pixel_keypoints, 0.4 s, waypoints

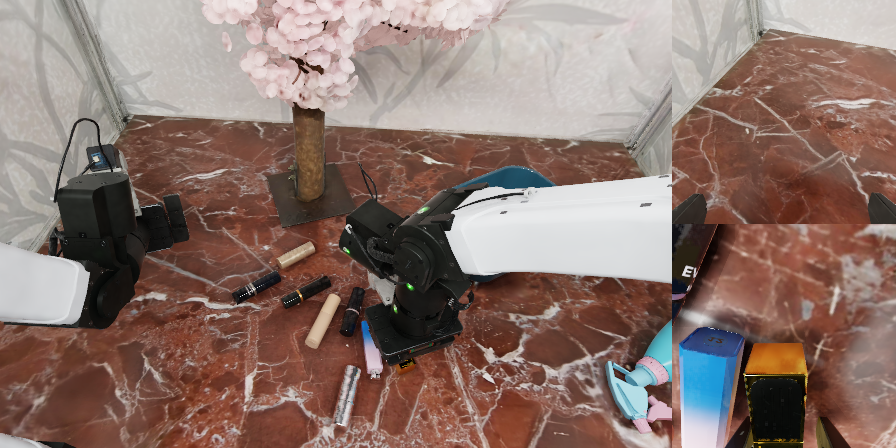R 91 173 552, -1 68 73, 95 -23 23, 34. L -299 -19 616, -28 -37 88, 95 -20 22, 96. Camera 541, 2 -67 -74

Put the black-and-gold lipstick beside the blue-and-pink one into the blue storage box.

R628525455598617470611610457 L289530500
